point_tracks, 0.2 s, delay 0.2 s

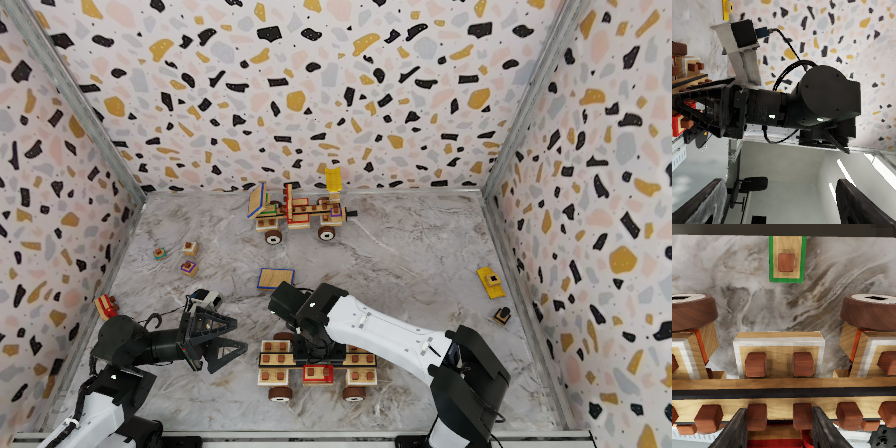R -37 285 795, -6 61 79, 100 2 6, 45. L -184 208 687, 99 -12 3, -7 -74 -66, 76. Camera 907, -3 -63 -77
0: (320.4, 336.3, 0.700)
1: (303.4, 356.9, 0.793)
2: (333.8, 357.0, 0.797)
10: (171.1, 345.0, 0.684)
11: (229.5, 322.0, 0.655)
12: (242.5, 350.1, 0.719)

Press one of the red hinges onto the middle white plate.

0: (323.5, 343.0, 0.710)
1: (321.9, 365.2, 0.802)
2: (331.2, 365.0, 0.801)
10: (171.0, 345.0, 0.684)
11: (229.3, 321.9, 0.655)
12: (242.4, 350.2, 0.719)
